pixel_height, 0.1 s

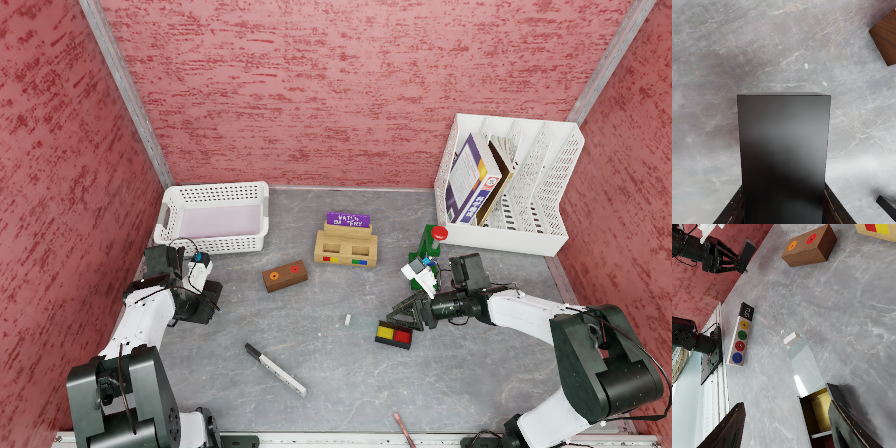R 155 788 396, -89 44 4, 36 67 65, 64. L -290 808 414, 8 93 37, 99 -2 -15, 44. Camera 884, 2 77 64, 100 -2 0

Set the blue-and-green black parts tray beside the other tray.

R392308104479515502501 L218297090525523499456
